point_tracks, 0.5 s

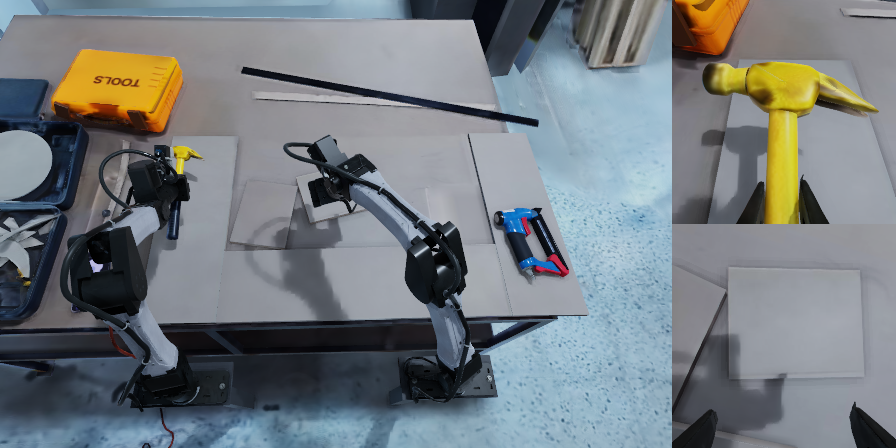R -4 -85 1001, -9 2 100, 96 -26 9, 86. L -436 -127 1066, -2 -46 89, 100 0 3, 21. Camera 985, 1 -47 -89
0: (338.9, 186.1, 0.881)
1: (314.9, 196.8, 0.996)
2: (354.1, 186.4, 1.006)
10: (162.2, 195.0, 0.959)
11: (186.1, 178.1, 1.067)
12: (171.1, 178.1, 1.066)

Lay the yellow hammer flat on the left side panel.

0: (315.8, 188.3, 0.906)
1: (295.8, 196.8, 1.024)
2: (335.8, 184.9, 1.028)
10: (168.8, 204.8, 0.995)
11: (187.9, 190.2, 1.105)
12: (180.9, 190.3, 1.105)
